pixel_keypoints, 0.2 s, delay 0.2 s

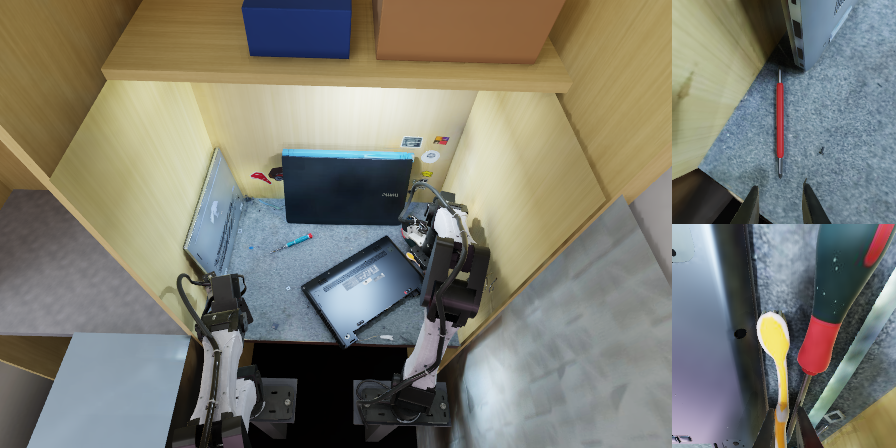R 251 116 1061, -2 56 83, 85 -43 31, 12. L -276 233 950, -33 16 93, 85 -38 36, 26. Camera 973, 2 -56 -83

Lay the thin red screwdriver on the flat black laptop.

R598532506585567506591561504 L393643523397632519383642522
